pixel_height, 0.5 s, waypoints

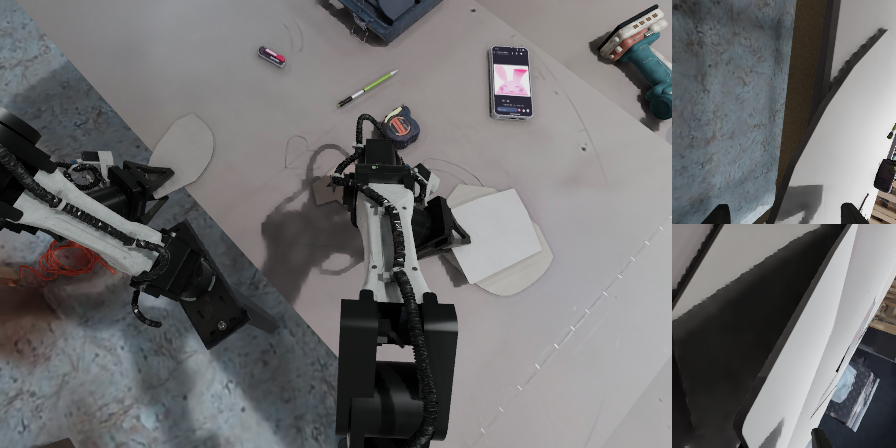R 194 654 187, 82 57 -9, 57 -81 15, 28. L -310 700 305, 54 60 59, 41 -80 45, 57. Camera 699, 0 95 31, 100 0 0

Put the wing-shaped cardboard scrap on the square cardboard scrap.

R434246043503501499501 L158164066502499496474
